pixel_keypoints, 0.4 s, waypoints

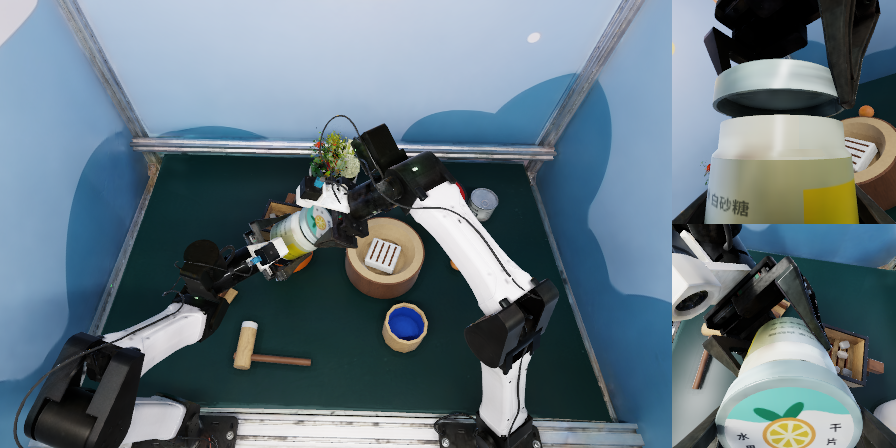R -31 -1 740, -74 35 57, -7 -88 46, 82. L -82 25 780, 85 -46 27, 46 89 7, 82. Camera 901, 1 -56 -83

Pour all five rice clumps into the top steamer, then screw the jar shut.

R533463503484520517484479491 L405562500466539498453498502
